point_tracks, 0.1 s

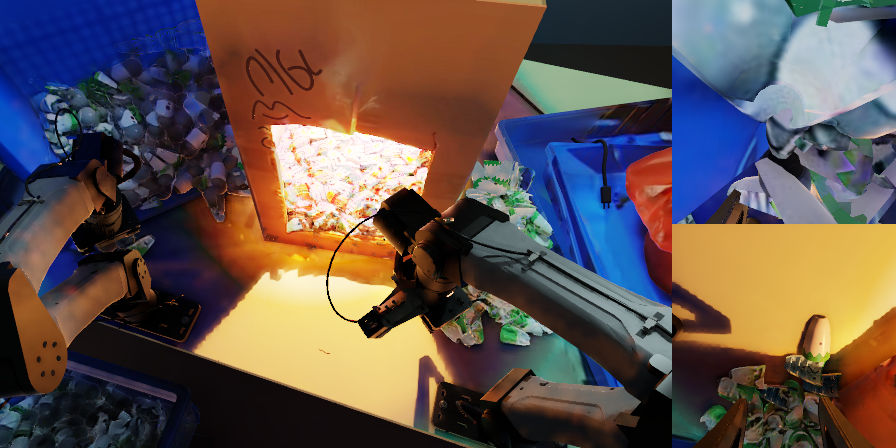R 139 127 676, 6 46 89, -51 -75 42, 52. L -425 23 788, -43 33 84, 73 -42 53, 51. Camera 1107, 0 -49 -87
0: (435.8, 278.0, 0.570)
1: (438.3, 323.9, 0.661)
2: (411.1, 286.2, 0.691)
10: (101.6, 213.8, 0.686)
11: (123.0, 228.2, 0.806)
12: (83.5, 245.2, 0.769)

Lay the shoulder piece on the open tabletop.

0: (435.7, 278.0, 0.570)
1: (438.4, 324.0, 0.661)
2: (411.1, 286.1, 0.691)
10: (103.3, 216.8, 0.694)
11: (125.7, 232.2, 0.814)
12: (86.7, 248.0, 0.777)
